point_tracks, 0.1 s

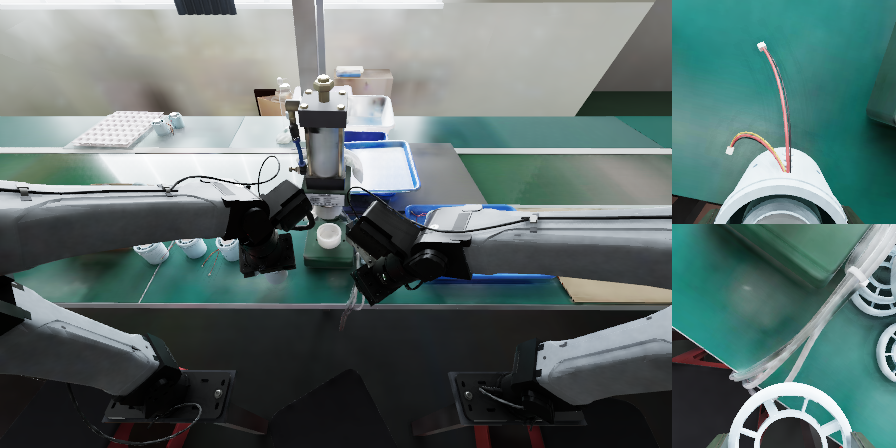R 73 118 531, -22 36 91, 81 -45 37, 56. L -139 92 565, -7 43 90, 98 -16 15, 54. Camera 565, 0 -67 -74
0: (395.6, 268.6, 0.422)
1: (356.8, 290.2, 0.517)
2: (384.4, 271.0, 0.545)
10: (263.4, 246.1, 0.457)
11: (290.1, 262.2, 0.571)
12: (256.4, 268.2, 0.560)

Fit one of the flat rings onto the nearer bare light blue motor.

0: (396.0, 267.2, 0.419)
1: (357.6, 286.3, 0.516)
2: (381.6, 270.4, 0.540)
10: (265.8, 252.8, 0.469)
11: (288.1, 266.0, 0.584)
12: (260.3, 271.8, 0.573)
